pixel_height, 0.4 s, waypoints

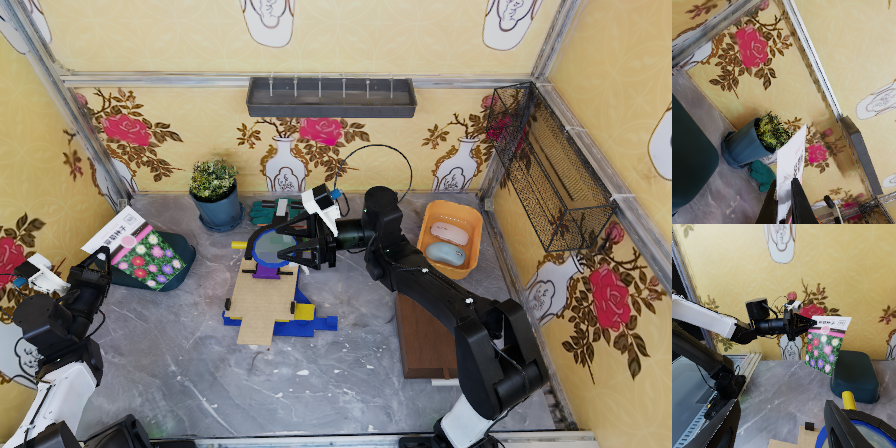R -87 557 427, -99 -1 -16, -16 9 98, 59. L -462 636 453, 0 -4 100, 51 -86 -4, 9. Camera 902, 1 76 65, 100 -1 0

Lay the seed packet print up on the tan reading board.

R251228374497493527501 L117253294512516523493
